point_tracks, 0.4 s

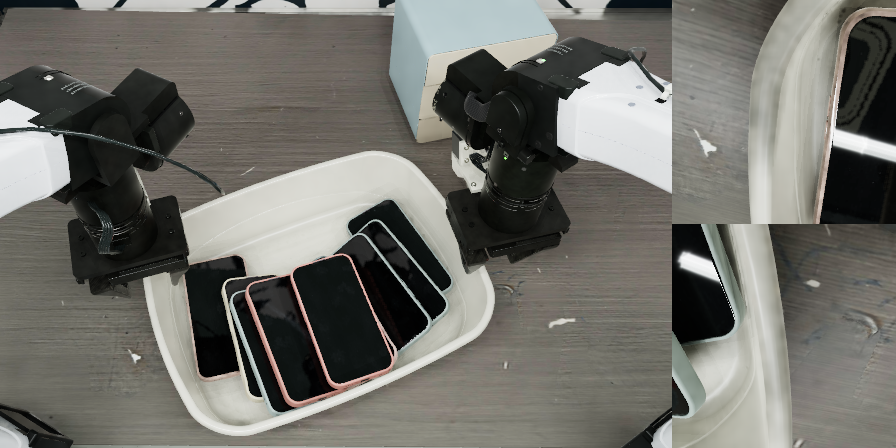R 164 35 699, 1 56 83, 97 -20 13, 46. L -192 59 681, 0 56 83, 95 -25 17, 46. Camera 718, 0 -55 -83
0: (515.5, 188.4, 0.600)
1: (461.4, 264.0, 0.695)
2: (520.2, 251.2, 0.703)
10: (116.8, 214.8, 0.582)
11: (181.0, 272.8, 0.687)
12: (116.7, 290.0, 0.676)

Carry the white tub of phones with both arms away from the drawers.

0: (506.8, 208.3, 0.623)
1: (455.8, 278.5, 0.718)
2: (512.0, 266.2, 0.727)
10: (122.8, 234.8, 0.605)
11: (183.1, 288.7, 0.710)
12: (121.8, 305.4, 0.699)
